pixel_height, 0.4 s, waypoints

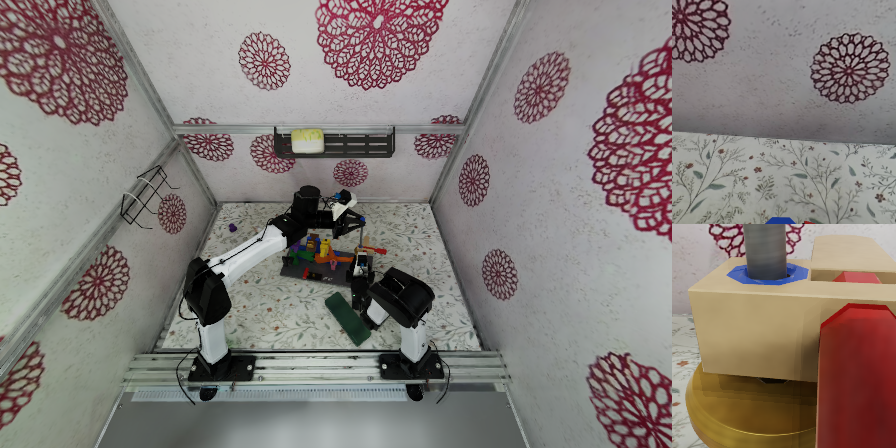R 90 773 466, 5 6 100, 100 0 -5, 28. L 78 553 468, 97 20 11, 11 2 -99, 15. Camera 887, 0 77 64, 100 0 0

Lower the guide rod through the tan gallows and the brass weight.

R359258115499500500472 L360226308499510502497
